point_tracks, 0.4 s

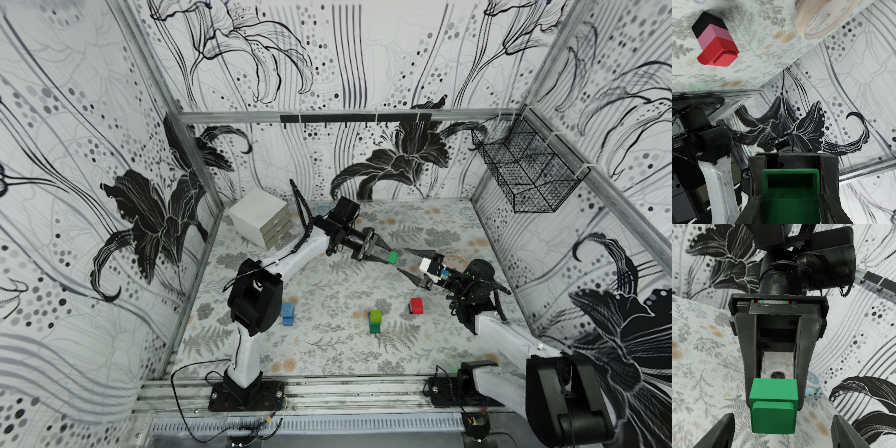R 198 104 767, -88 -37 30, 42 -90 12, 59. L 148 93 803, 88 43 19, 41 -90 14, 31. Camera 906, -1 -64 -77
0: (448.9, 279.2, 0.731)
1: (400.7, 273.8, 0.762)
2: (411.5, 248.1, 0.772)
10: (350.6, 238.3, 0.780)
11: (389.3, 247.7, 0.806)
12: (382.7, 263.4, 0.799)

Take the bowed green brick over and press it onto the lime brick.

0: (442.5, 279.4, 0.744)
1: (395.3, 274.1, 0.772)
2: (406.3, 248.5, 0.783)
10: (350.6, 238.3, 0.780)
11: (387.3, 252.4, 0.804)
12: (384.7, 258.6, 0.801)
